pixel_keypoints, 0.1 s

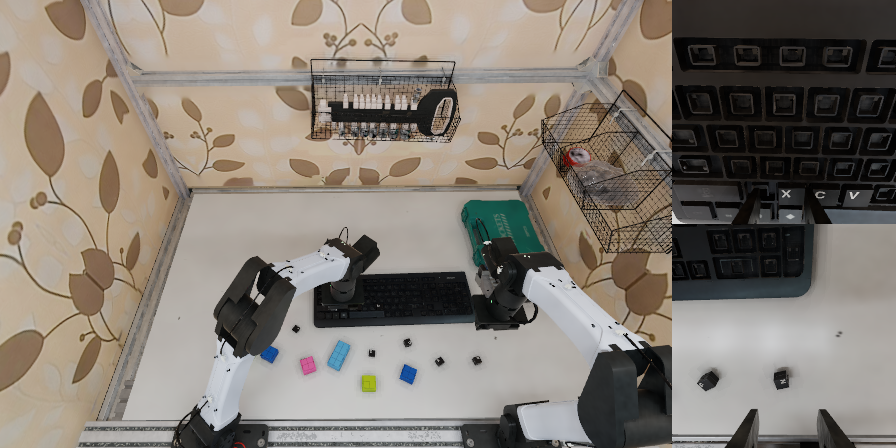R 346 233 836, 1 63 77, 100 0 -1, 36. L 15 215 955, -1 59 81, 100 -3 4, 27. Camera 905, -1 -63 -78

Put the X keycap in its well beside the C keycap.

R668615500636651500662651500 L509590495518621497498622497
